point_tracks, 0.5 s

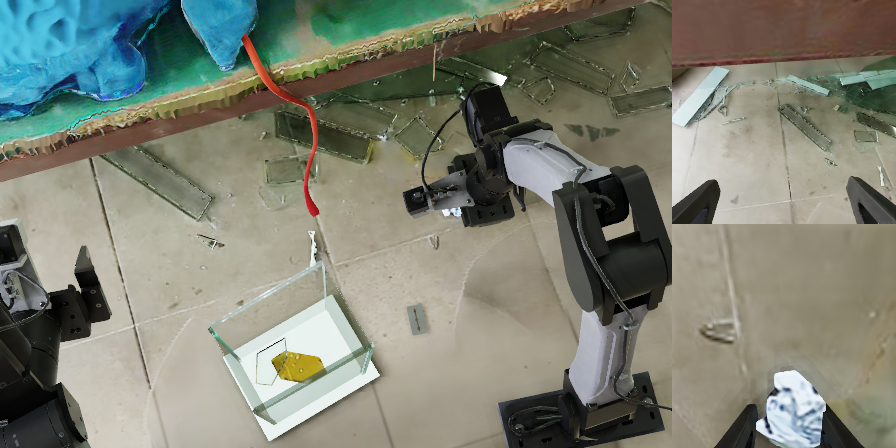R 190 -28 1357, -17 28 94, -24 -94 24, 43. L -316 45 983, -15 -64 75, 98 -19 4, 92. Camera 1321, 0 -25 -97
0: (492.0, 178.6, 1.243)
1: (470.9, 225.5, 1.349)
2: (459.3, 185.3, 1.364)
10: (29.6, 348.9, 0.892)
11: (92.5, 255.5, 0.985)
12: (-11.5, 275.9, 0.981)

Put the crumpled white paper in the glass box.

0: (493.1, 179.2, 1.241)
1: (471.4, 224.3, 1.347)
2: (461.1, 189.0, 1.361)
10: (29.5, 348.9, 0.892)
11: (92.4, 255.5, 0.985)
12: (-11.5, 275.8, 0.981)
